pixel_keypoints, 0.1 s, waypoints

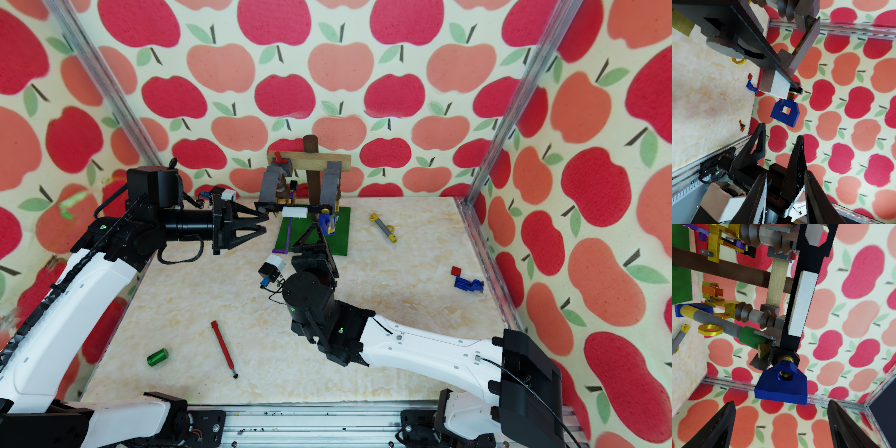R -34 32 587, 7 -75 66, -23 -65 -72, 69. L -152 0 558, 90 -1 43, 27 -77 -58, 29. Camera 798, 0 -65 -76

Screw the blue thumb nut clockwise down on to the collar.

R478589514491534515480491508 L357500502426487504423512498
